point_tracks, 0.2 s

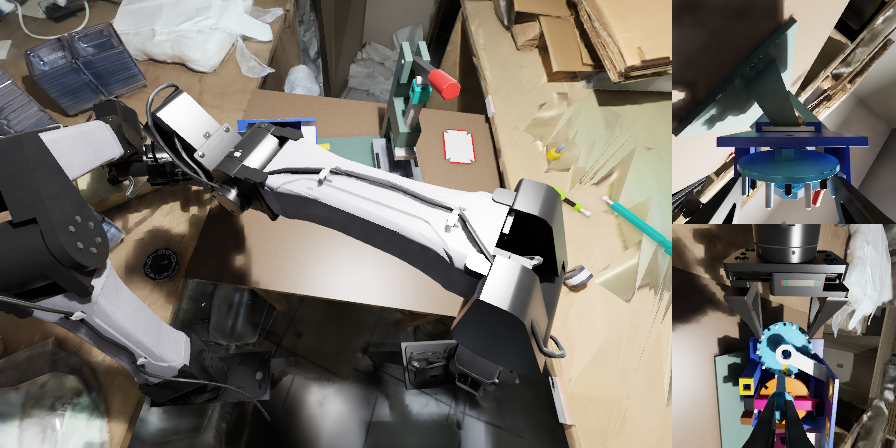R -173 -108 493, -31 -32 90, -5 -94 -35, 8. L -224 -148 593, 84 -22 50, -3 -94 -35, 65. Camera 599, 1 -41 -91
0: (235.8, 172.3, 0.385)
1: (237.5, 169.5, 0.498)
2: (234.7, 153.4, 0.488)
10: (162.2, 158.9, 0.533)
11: (224.7, 131.5, 0.578)
12: (231.4, 173.5, 0.609)

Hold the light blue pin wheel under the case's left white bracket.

0: (235.9, 172.1, 0.385)
1: (237.2, 167.1, 0.496)
2: (235.2, 155.4, 0.489)
10: (162.1, 159.0, 0.533)
11: (226.3, 142.1, 0.586)
12: (229.8, 163.8, 0.601)
